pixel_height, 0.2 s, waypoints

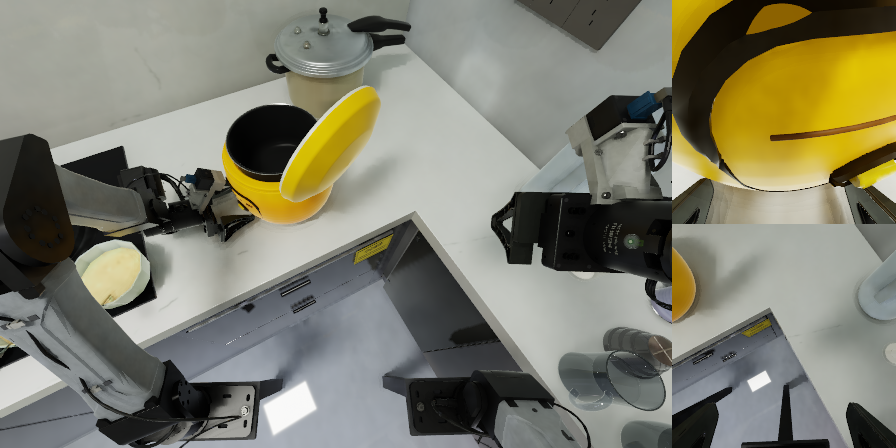R 238 277 145, 1 83 55, 100 1 -3, 92. L -206 529 329, 84 31 45, 46 2 -89, 92. Camera 562, 1 89 46, 100 -1 0

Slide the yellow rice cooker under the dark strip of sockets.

R540224285500500500501 L254197057501506491499
